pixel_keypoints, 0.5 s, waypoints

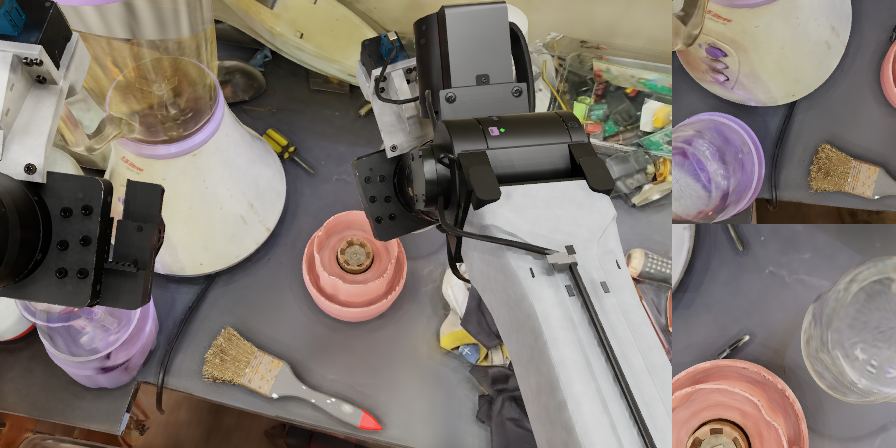R 54 -35 576, -19 -2 98, 93 -31 17, 46. L -162 0 405, 6 -3 100, 99 14 -5, 95. Camera 666, 0 -45 -89

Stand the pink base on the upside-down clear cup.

R594585479493581482609497482 L132512500
